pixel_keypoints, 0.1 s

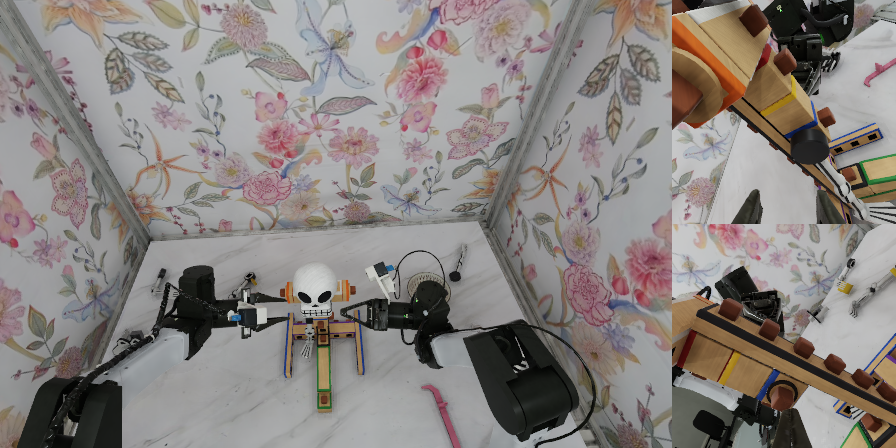R 22 194 771, -100 -4 8, 6 24 97, 0. L -113 185 759, 97 -1 23, 5 99 -14, 36. Camera 866, -2 -70 -72

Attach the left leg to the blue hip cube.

R567640495511637493511637493 L384623478442638479442603495
